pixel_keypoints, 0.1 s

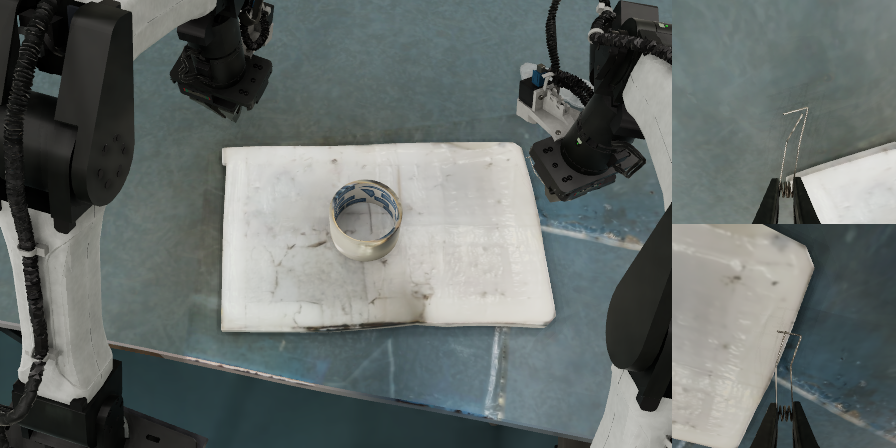R 265 -40 761, -4 42 91, 91 -35 20, 11. L -134 -144 806, -3 38 92, 93 35 -12, 11. Camera 719, 4 -43 -90

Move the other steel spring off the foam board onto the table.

R776364502722447504743442500 L377220533398319526381310526
